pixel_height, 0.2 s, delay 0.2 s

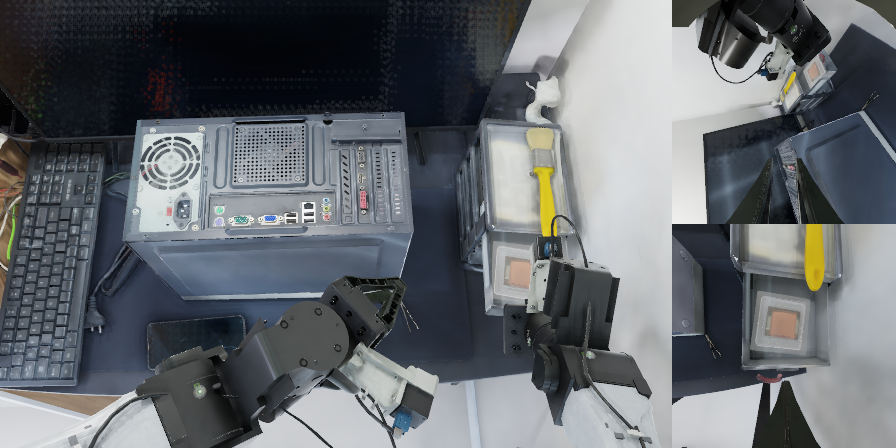R 267 778 186, 15 88 46, 99 -15 -4, 0. L 57 608 167, 67 45 58, -35 89 -29, 25. Camera 952, 0 93 38, 100 0 0

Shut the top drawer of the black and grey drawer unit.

R533327135505498492500 L390294343500500500501
